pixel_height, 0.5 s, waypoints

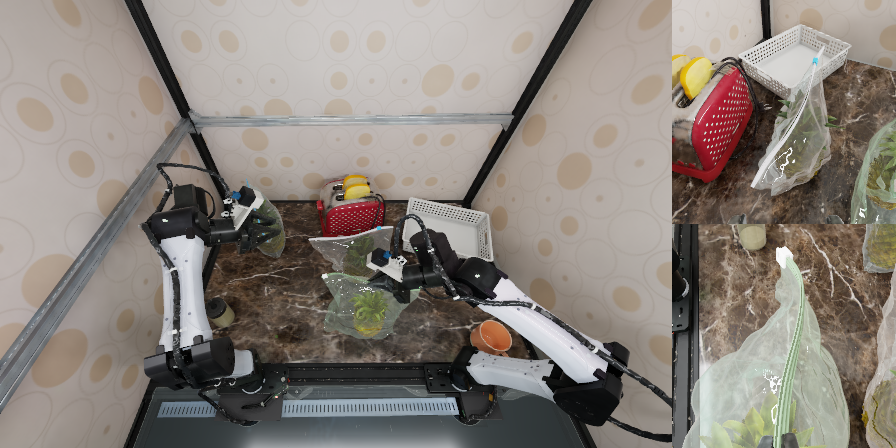R 98 601 302, -78 61 15, 19 0 98, 5. L -158 491 399, 83 38 41, 44 0 -90, 35. Camera 886, 0 77 64, 100 0 0

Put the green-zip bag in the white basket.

R440249380500534501495 L272227396500500500501
